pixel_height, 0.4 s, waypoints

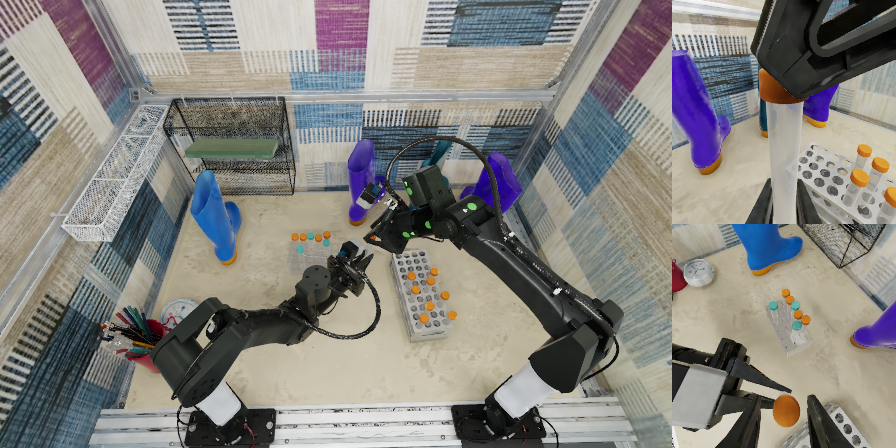R 77 601 453, -63 70 35, 49 0 87, 34. L 70 689 449, 69 4 72, 72 0 -69, 14. Camera 889, -1 78 62, 100 1 0

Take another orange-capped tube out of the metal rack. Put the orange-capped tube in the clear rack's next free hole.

R373234285520499532501 L367256201500500500493
